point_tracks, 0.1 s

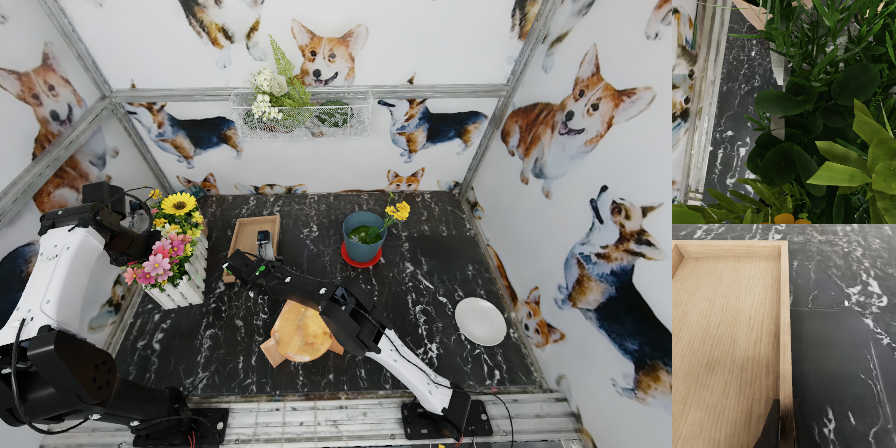R -200 120 882, -3 -17 98, 100 -8 2, 9. L -452 81 697, -7 34 94, 98 -17 14, 6. Camera 794, 0 -64 -77
0: (264.5, 275.1, 0.764)
1: (268.3, 262.2, 0.882)
2: (277.5, 261.4, 0.883)
10: (125.6, 242.9, 0.585)
11: (161.6, 255.1, 0.699)
12: (150.6, 257.1, 0.696)

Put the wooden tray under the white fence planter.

0: (262.3, 273.3, 0.757)
1: (267.6, 259.1, 0.874)
2: (274.0, 258.7, 0.875)
10: (126.4, 242.7, 0.587)
11: (160.9, 255.4, 0.701)
12: (152.4, 256.9, 0.698)
